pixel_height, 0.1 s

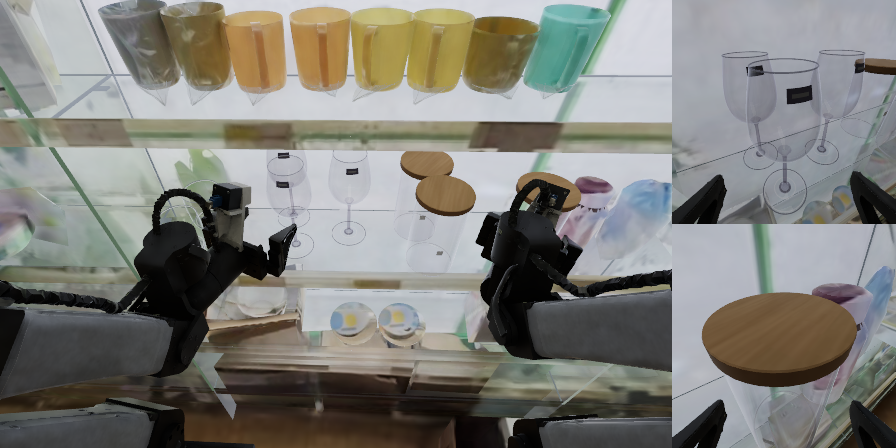R 319 410 408, 58 18 80, 81 1 -59, 93. L -120 394 415, 44 9 89, 89 0 -45, 93. Camera 513, -1 69 72, 100 1 0

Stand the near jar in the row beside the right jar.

R523242103500483499501 L267222119
